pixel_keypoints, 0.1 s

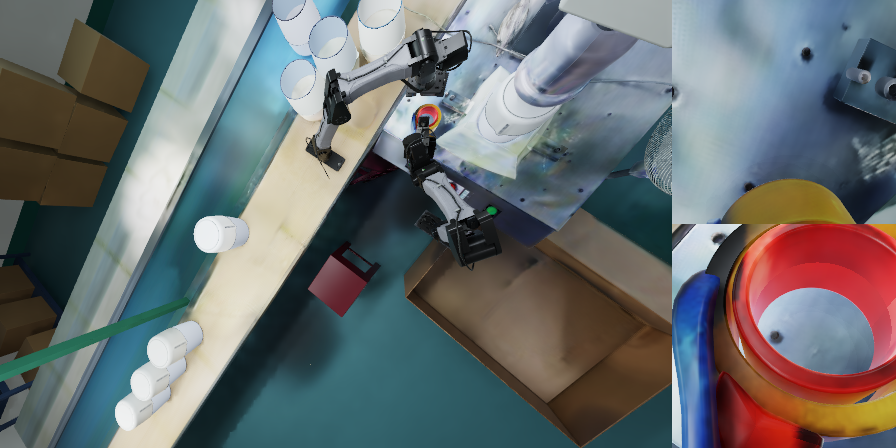R 316 -325 822, 24 -76 60, 96 9 -27, 54. L 314 -457 752, 41 -17 90, 90 22 -37, 71. Camera 968, -28 2 -96

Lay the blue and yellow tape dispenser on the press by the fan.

R591416494587387487596388500 L577263479596285477566287484
